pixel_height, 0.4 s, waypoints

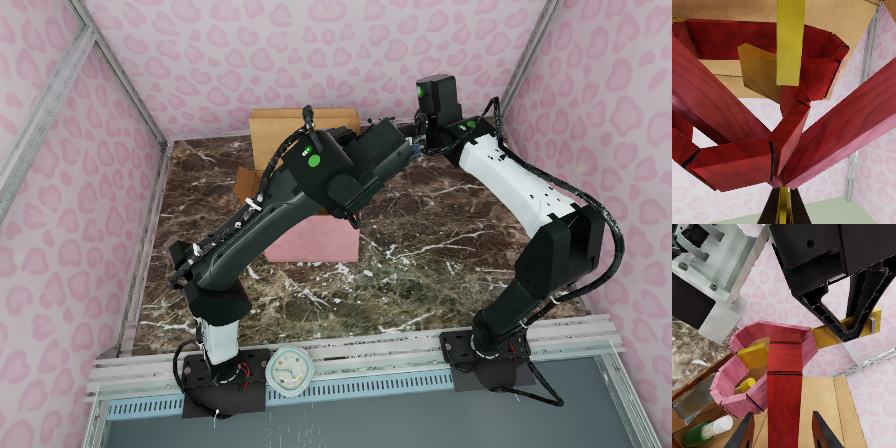R 19 516 472, -97 14 -19, -23 -77 60, 41. L -51 451 457, -35 29 89, -92 7 -38, 6. Camera 869, -2 85 52, 100 3 0

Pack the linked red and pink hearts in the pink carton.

R347154344499505496499 L313135421500500498494
